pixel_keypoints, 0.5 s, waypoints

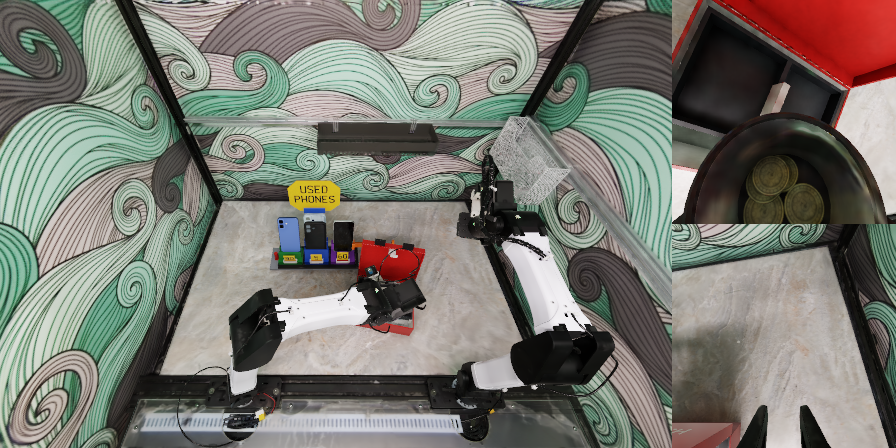R 381 10 797, 10 4 99, 98 15 -11, 23. L 153 237 792, 27 23 94, 90 -42 -16, 77. Camera 894, 1 -64 -77

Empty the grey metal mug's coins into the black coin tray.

R648504500620504501639507499 L536608523562614493546630487
